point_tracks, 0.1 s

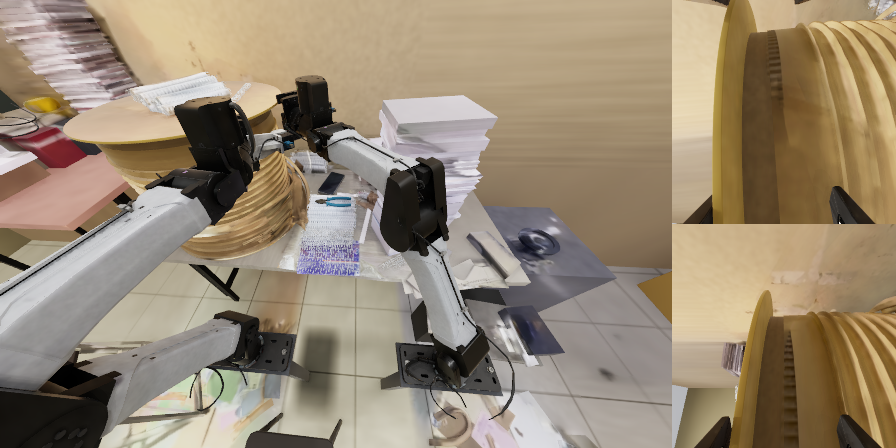R -154 -329 556, -60 -58 55, 3 66 75, 65. L -227 -205 446, -32 -64 69, 0 73 68, 65. Camera 566, -3 -67 -74
0: (304.1, 122.8, 0.490)
1: (279.3, 93.5, 0.524)
2: (286.3, 125.8, 0.587)
10: (236.4, 156.4, 0.362)
11: (244.3, 153.8, 0.474)
12: (231.6, 115.6, 0.417)

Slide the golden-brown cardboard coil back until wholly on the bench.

0: (296.8, 118.7, 0.452)
1: (272.8, 88.5, 0.490)
2: (280.2, 120.9, 0.548)
10: (220.1, 154.8, 0.344)
11: (233.1, 147.4, 0.451)
12: (217.4, 110.7, 0.395)
